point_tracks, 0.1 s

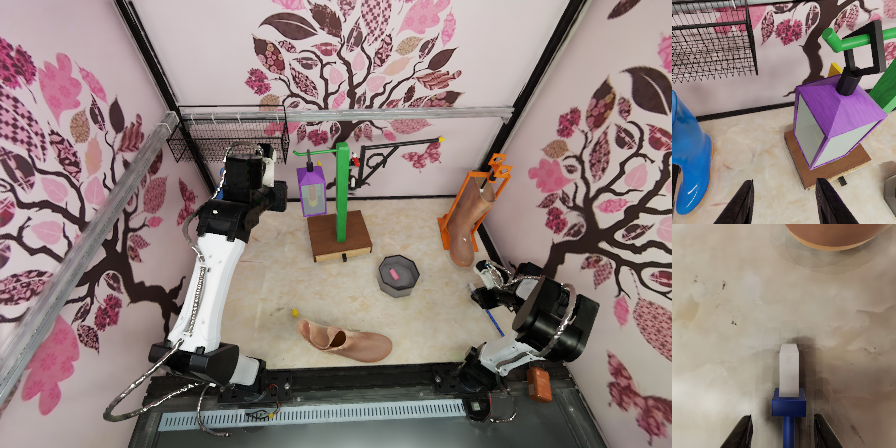R 502 251 946, -14 25 96, 96 -21 20, 37. L -155 -93 700, 13 -34 93, 99 12 -9, 43. Camera 911, 0 -64 -77
0: (504.3, 295.7, 0.831)
1: (472.0, 297.6, 0.940)
2: (485.8, 293.4, 0.952)
10: (257.7, 199.9, 0.588)
11: (288.0, 189.4, 0.697)
12: (264.5, 186.7, 0.703)

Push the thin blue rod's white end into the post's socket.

0: (502.0, 294.7, 0.841)
1: (470.7, 296.4, 0.952)
2: (484.7, 292.2, 0.962)
10: (257.7, 199.9, 0.588)
11: (288.2, 189.4, 0.697)
12: (264.3, 186.7, 0.703)
